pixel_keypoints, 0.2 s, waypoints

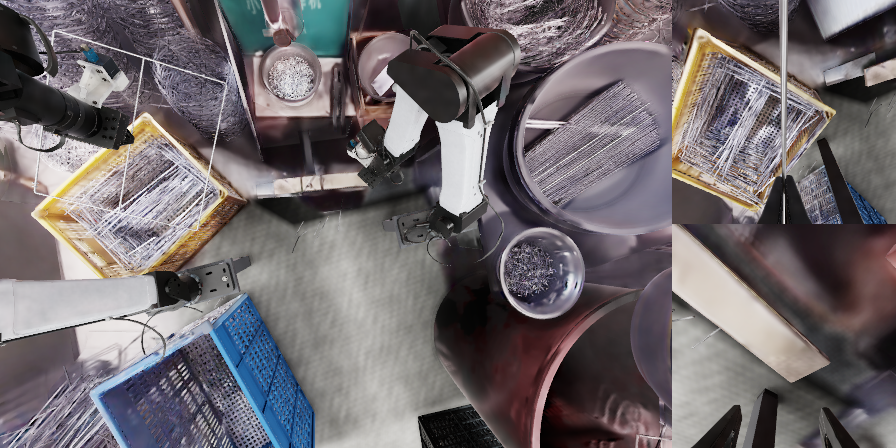R 118 -168 772, -9 1 100, 67 -74 7, 56. L -422 -173 461, -11 -5 99, 96 25 12, 4. Camera 974, 8 -2 -100

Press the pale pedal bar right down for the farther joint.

R545412500526440500543412500 L229348562293385546284384547
